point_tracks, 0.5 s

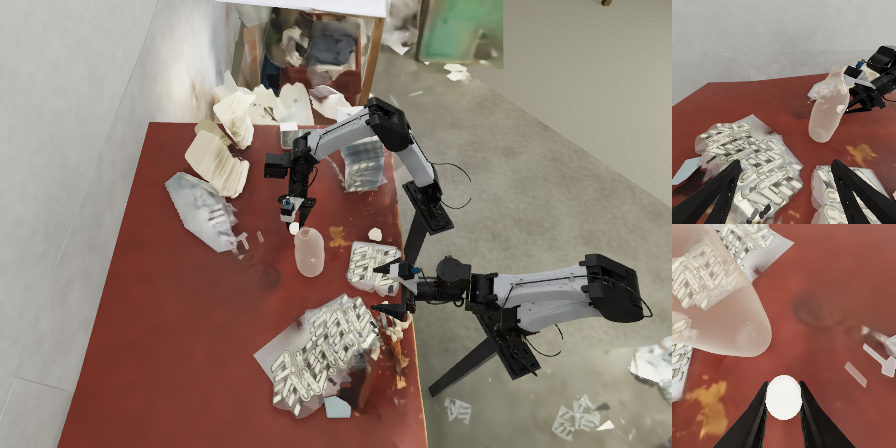R -121 10 1168, -10 96 27, -98 -14 15, 32. L 100 156 957, -97 3 24, 10 -85 52, 94. Camera 1079, 0 -52 -85
0: (298.1, 187.5, 1.136)
1: (303.5, 228.6, 1.164)
2: (286.6, 226.1, 1.172)
10: (427.9, 288.8, 0.928)
11: (378.2, 267.2, 0.987)
12: (375.9, 310.9, 0.927)

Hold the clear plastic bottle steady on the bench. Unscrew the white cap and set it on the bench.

0: (296.2, 198.7, 1.187)
1: (297.8, 237.8, 1.215)
2: (285.1, 235.2, 1.220)
10: (467.8, 318.3, 0.805)
11: (406.4, 319.0, 0.872)
12: (429.8, 369.9, 0.815)
